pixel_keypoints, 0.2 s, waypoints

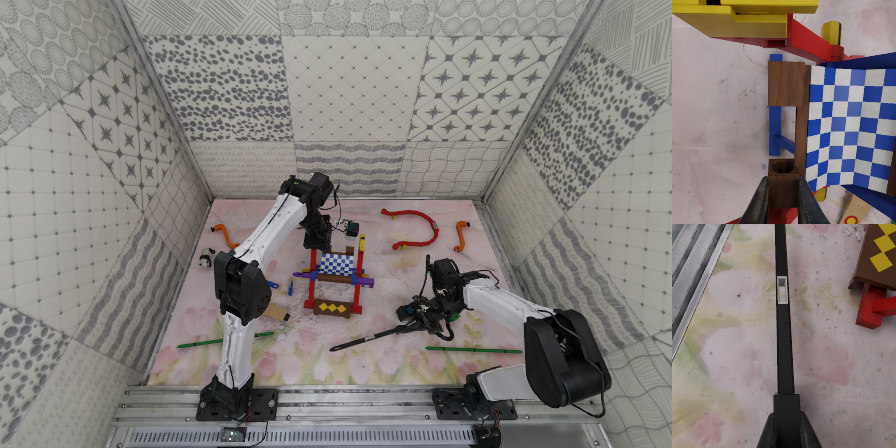R 196 294 819, -64 60 48, -26 -75 60, 16. L -30 66 853, 27 59 76, -9 80 -59, 20. Camera 881, 0 -64 -77

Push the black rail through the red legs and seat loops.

R605620501572653507570643496 L477497500489538507491529493
